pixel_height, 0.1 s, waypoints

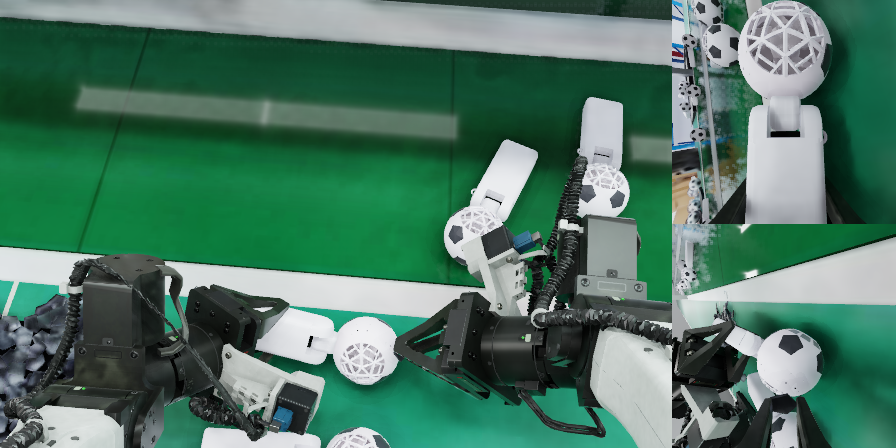R 70 636 253, -75 61 26, 62 78 -8, 17. L -62 662 285, 61 59 53, -24 78 -58, 44. Camera 709, 0 85 52, 100 0 0

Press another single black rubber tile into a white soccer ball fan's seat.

R408351062497500499483 L272328047499500501456
